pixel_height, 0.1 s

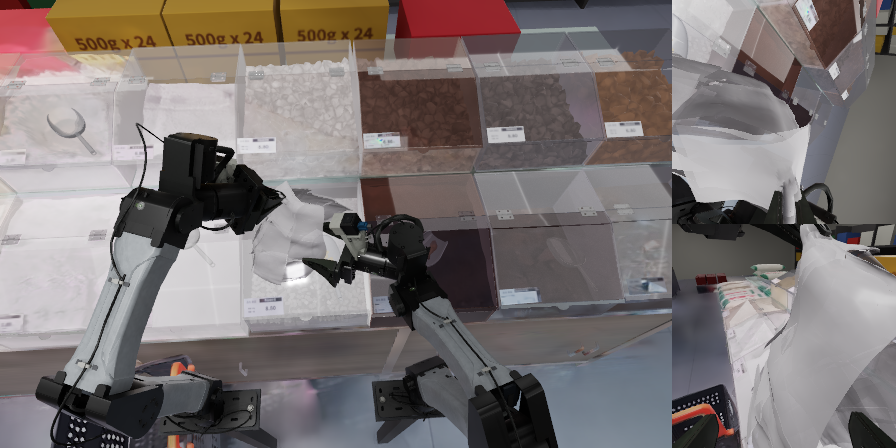R -44 660 387, -95 4 31, 31 1 95, 80. L -107 561 425, 64 58 50, 45 -81 37, 8. Camera 1064, 0 84 55, 100 1 0

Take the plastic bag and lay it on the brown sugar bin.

R313240405499505500501 L278198503500500500492
